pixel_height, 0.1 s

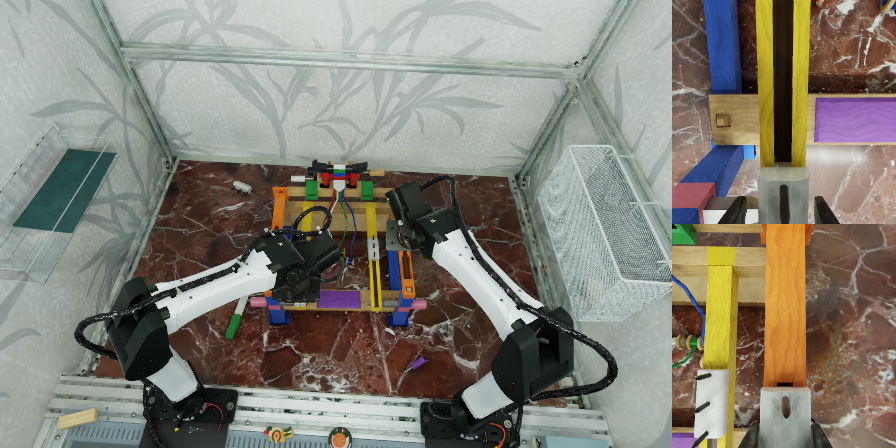R 162 770 500, 1 85 53, 100 -1 -1, 26. L -79 834 388, 1 97 25, 100 -1 -1, 37. Camera 967, 0 82 57, 100 0 0

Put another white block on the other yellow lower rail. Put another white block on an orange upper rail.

R404234199500499501497 L300294134496500501499
